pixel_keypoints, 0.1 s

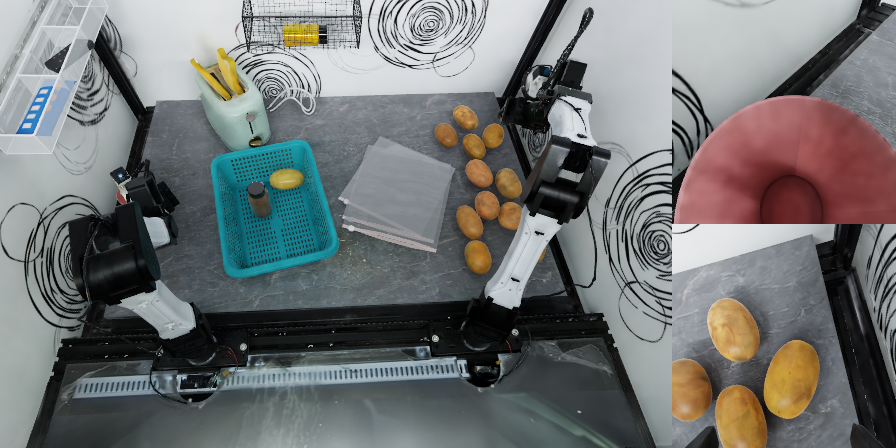R 478 -286 1045, -10 -18 98, 97 19 14, 77. L -491 -53 981, -60 -28 75, 72 -60 35, 91. Camera 901, 1 -49 -87

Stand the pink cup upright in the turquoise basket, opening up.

R704335500659335499694348500 L317483499325445498285483499
